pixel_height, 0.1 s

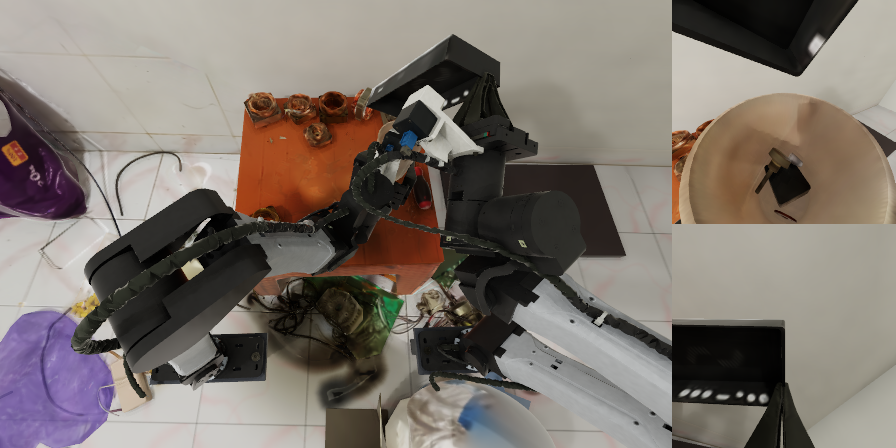R 183 264 283, 12 -31 94, 41 -85 -33, 3. L 121 487 330, 46 19 87, 89 -1 -46, 70. Camera 641, 2 93 37, 100 -2 0

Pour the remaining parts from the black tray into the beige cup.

R486065381470501507497 L394186114501500494475
